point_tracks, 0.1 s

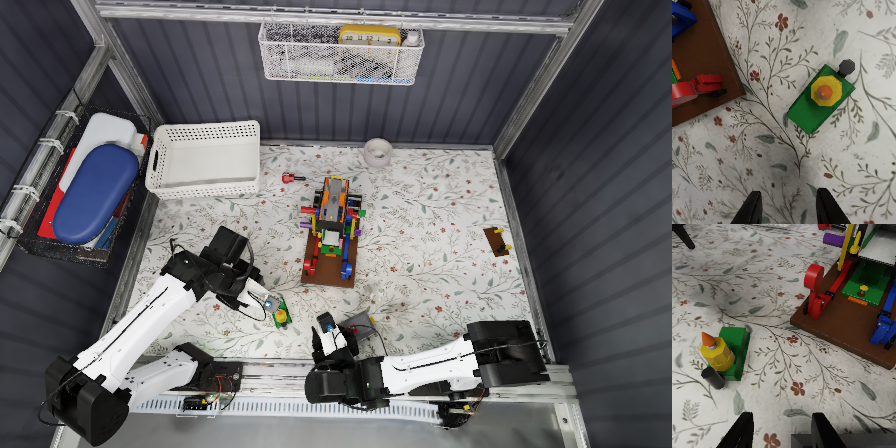R -33 248 866, -40 -46 79, 90 -37 24, 36. L -191 159 877, 33 32 89, -47 87 -14, 34. Camera 981, 2 -48 -88
0: (343.5, 367.0, 0.772)
1: (311.5, 333.3, 0.859)
2: (333.0, 322.9, 0.873)
10: (227.4, 280.8, 0.771)
11: (251.5, 299.8, 0.873)
12: (262.7, 279.7, 0.881)

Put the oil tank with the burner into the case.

0: (328.2, 376.5, 0.771)
1: (300.2, 340.1, 0.861)
2: (321.6, 330.7, 0.872)
10: (223.4, 280.1, 0.776)
11: (252.9, 297.0, 0.877)
12: (260.9, 276.0, 0.884)
